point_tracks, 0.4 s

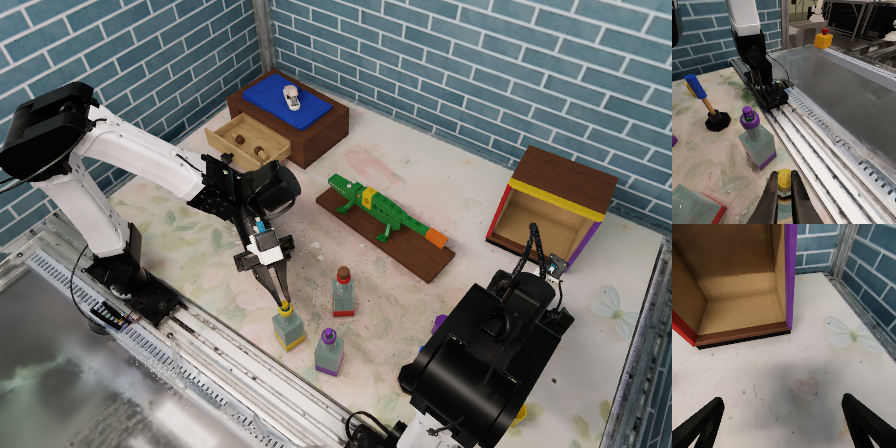R 356 127 835, 61 -23 76, 73 54 -42, 94. L -89 121 769, 40 88 -25, -91 34 -25, 11. Camera 817, 0 -62 -78
0: (513.9, 321.5, 0.744)
1: (507.2, 276.7, 0.859)
2: (565.0, 315.1, 0.811)
10: (256.2, 233.2, 0.799)
11: (273.3, 301.4, 0.765)
12: (291.0, 294.2, 0.773)

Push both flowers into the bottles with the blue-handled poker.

0: (502.8, 325.3, 0.729)
1: (491.3, 288.1, 0.853)
2: (549.5, 326.2, 0.804)
10: (250.5, 228.7, 0.796)
11: (260.2, 299.5, 0.759)
12: (289.3, 288.8, 0.773)
